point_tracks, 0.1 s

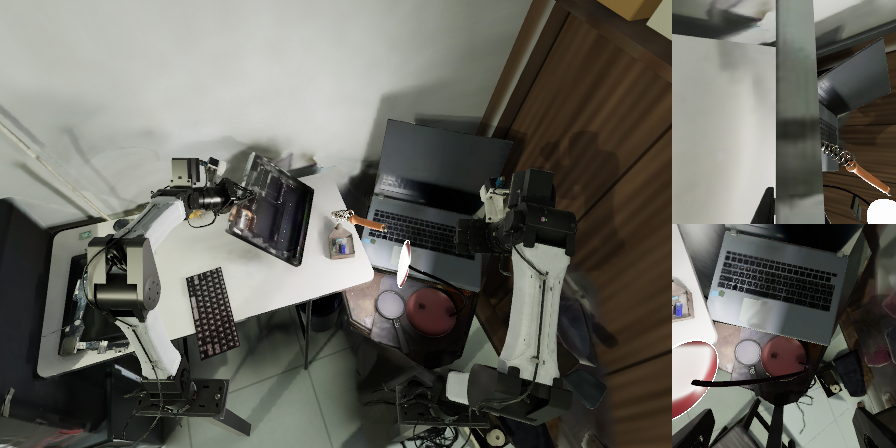R 306 35 769, -2 12 99, 100 5 1, 95. L -244 -79 1005, 68 -10 72, 63 -42 -65, 19. Camera 948, 1 -57 -82
0: (507.5, 235.1, 0.650)
1: (453.0, 239.1, 0.768)
2: (506.4, 241.7, 0.770)
10: (207.5, 197.8, 0.919)
11: (251.5, 192.4, 0.992)
12: (244.9, 199.0, 1.018)

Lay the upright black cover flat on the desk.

0: (507.4, 235.2, 0.650)
1: (452.9, 239.1, 0.768)
2: (506.4, 241.7, 0.770)
10: (212.4, 201.0, 0.935)
11: (255.3, 195.6, 1.007)
12: (251.2, 200.1, 1.026)
